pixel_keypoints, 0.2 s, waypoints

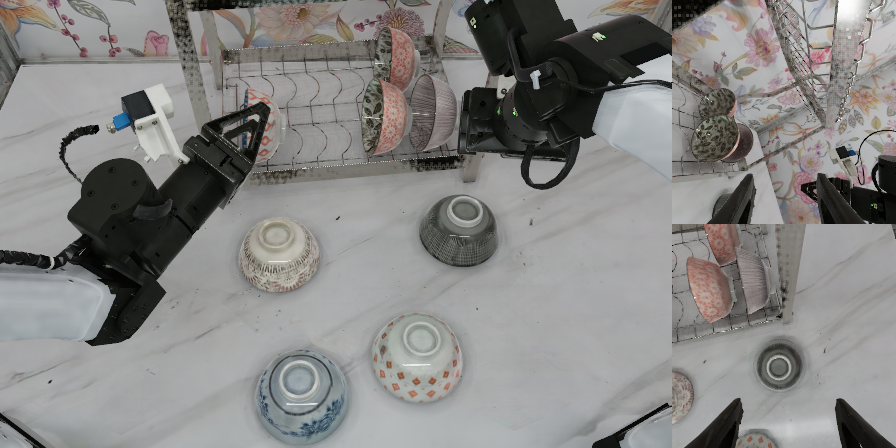R 191 -98 667, 9 3 100, 99 9 -9, 68. L -88 -112 647, 55 -75 36, 31 -22 -93, 46. Camera 708, 0 -58 -81

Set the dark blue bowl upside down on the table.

done
